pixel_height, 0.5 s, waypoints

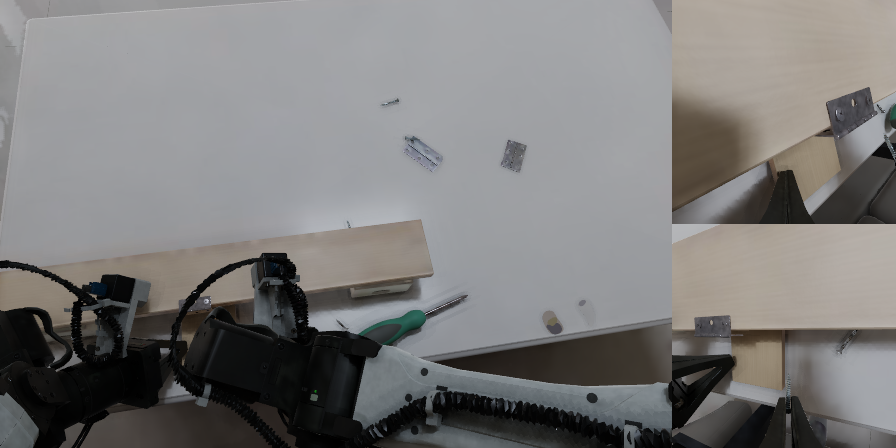R -72 577 75, -38 88 30, 93 35 13, 5. L -173 617 76, 53 73 43, 84 -53 -14, 0. Camera 641, 5 92 38, 100 -5 0

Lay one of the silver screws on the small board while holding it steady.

R214340048506505510495 L181358016495501501500
